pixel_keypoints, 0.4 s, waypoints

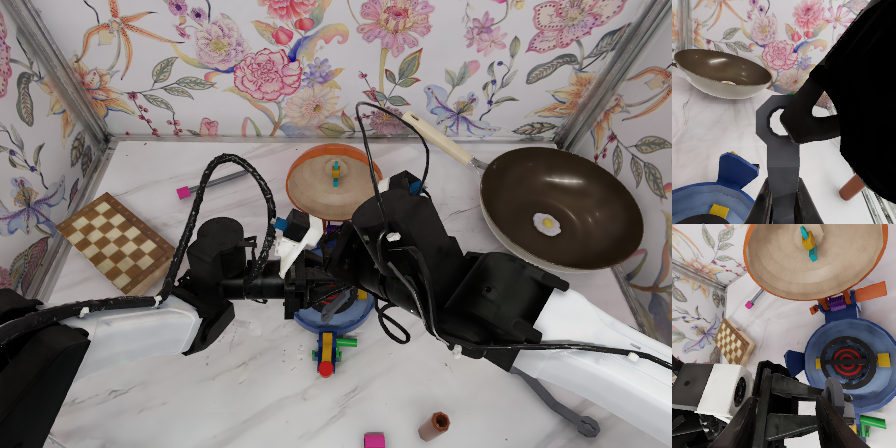R 6 33 536, -47 -17 87, 77 40 50, 44. L 12 82 591, 99 1 13, 10 58 -81, 16. Camera 696, 1 -58 -81

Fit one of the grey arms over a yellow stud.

R567583504497533511535561508 L426584507508589522506575501
